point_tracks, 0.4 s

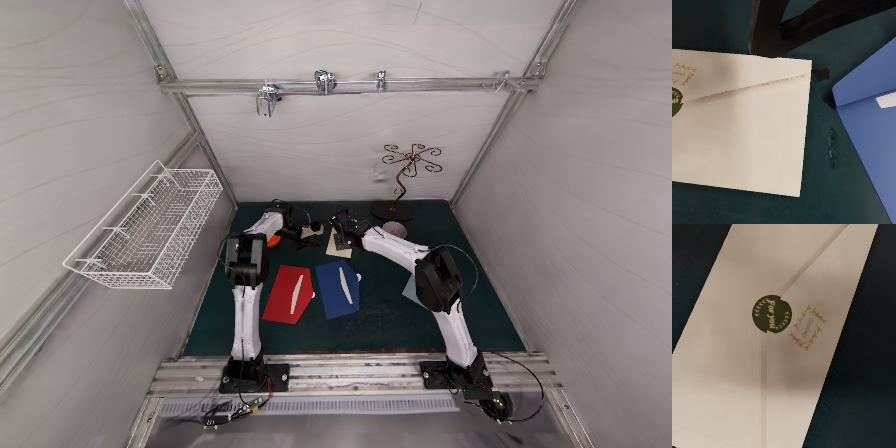R 46 68 875, -4 10 99, 98 -17 6, 61. L -77 85 894, 79 41 45, -6 79 -61, 0. Camera 801, 0 -64 -77
0: (350.3, 239.7, 0.756)
1: (337.6, 242.2, 0.873)
2: (356.7, 238.8, 0.878)
10: (292.8, 233.1, 0.840)
11: (317.6, 246.2, 0.888)
12: (318.1, 242.2, 0.900)

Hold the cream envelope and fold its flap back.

0: (351.7, 237.6, 0.777)
1: (338.3, 241.5, 0.892)
2: (356.8, 238.2, 0.899)
10: (299.3, 229.8, 0.851)
11: (324.5, 243.9, 0.882)
12: (325.3, 240.1, 0.895)
